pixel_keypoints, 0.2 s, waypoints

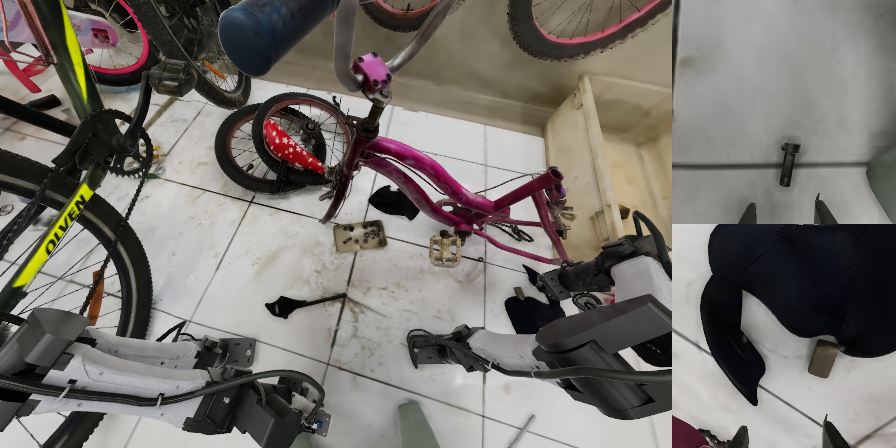R 569 164 615, 19 39 90, -93 36 4, 37. L -67 420 540, 51 55 66, -28 83 -48, 28. Camera 715, 1 -42 -91

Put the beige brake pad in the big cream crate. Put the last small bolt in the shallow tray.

R734585533710588533687599530 L437763501467787498475745504
